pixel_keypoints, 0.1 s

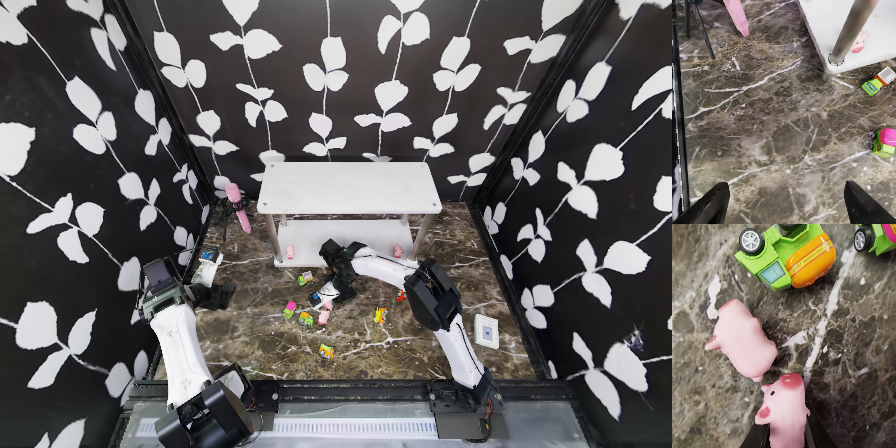R -11 257 927, -29 74 61, -57 -64 51, 22. L -328 174 786, 14 0 99, 97 21 -14, 80. Camera 906, 1 -63 -78

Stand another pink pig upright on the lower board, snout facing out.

R508582500499621503494610497 L356609500400599500368586500
